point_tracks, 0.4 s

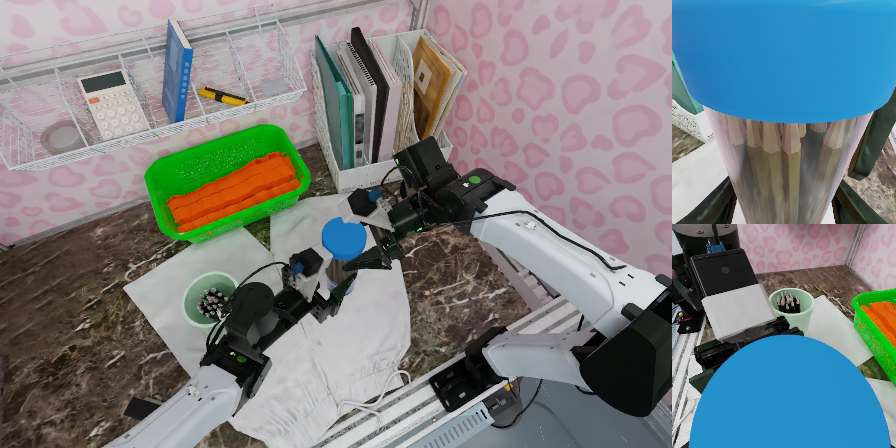R 11 42 561, -87 44 22, -28 -81 52, 69. L 5 74 599, 70 -53 48, 70 60 -38, 67. Camera 744, 0 -53 -85
0: (407.2, 217.1, 0.535)
1: (350.2, 271.8, 0.538)
2: (335.0, 227.3, 0.584)
10: (287.2, 307.7, 0.542)
11: (356.1, 280.9, 0.582)
12: (322.1, 249.7, 0.615)

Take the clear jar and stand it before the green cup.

0: (407.2, 217.1, 0.535)
1: (349.2, 268.8, 0.541)
2: (335.9, 229.9, 0.581)
10: (290.6, 305.1, 0.545)
11: (356.7, 275.6, 0.585)
12: (327.1, 249.0, 0.614)
